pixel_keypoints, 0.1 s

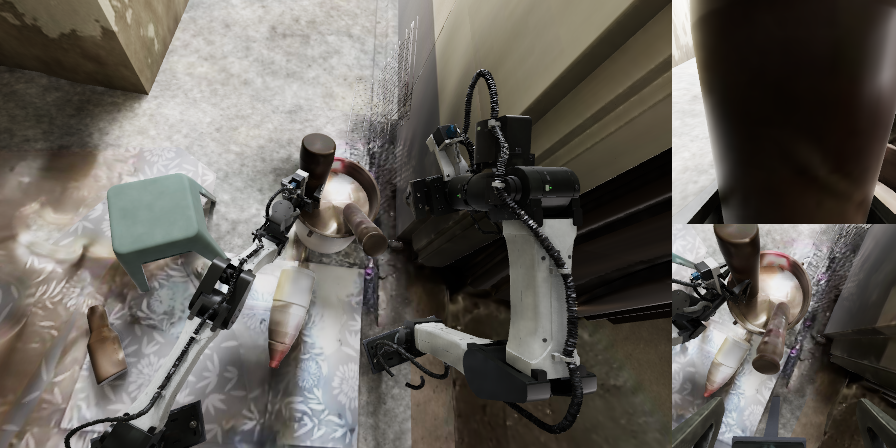R 184 -62 607, -27 -9 96, 94 -23 25, 94. L -80 -139 956, 44 -81 39, 90 42 -13, 80. Camera 1149, 15 -37 -91

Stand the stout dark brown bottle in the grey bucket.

R634452500 L458481503485443508468430502
